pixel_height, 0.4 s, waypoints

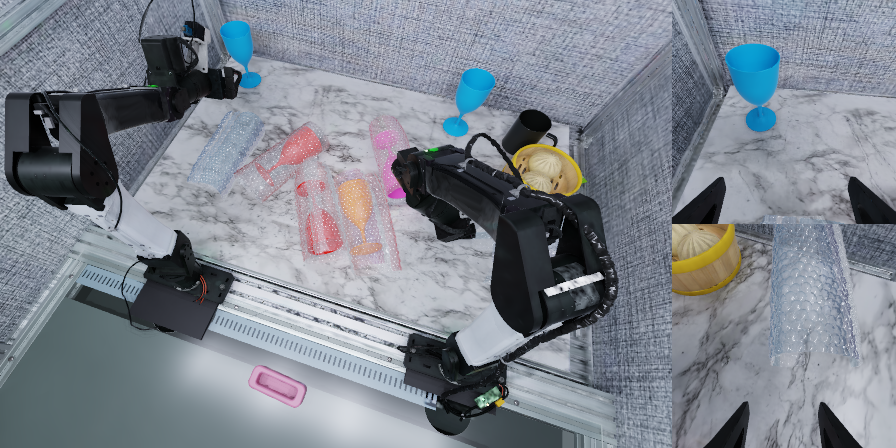R 283 607 292, 71 70 2, 4 -1 -100, 50. L -283 532 670, 26 44 86, 96 -7 -26, 86. Camera 710, 0 90 44, 100 0 0

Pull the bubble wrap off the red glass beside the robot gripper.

R467225103500500500501 L222094174490515498488
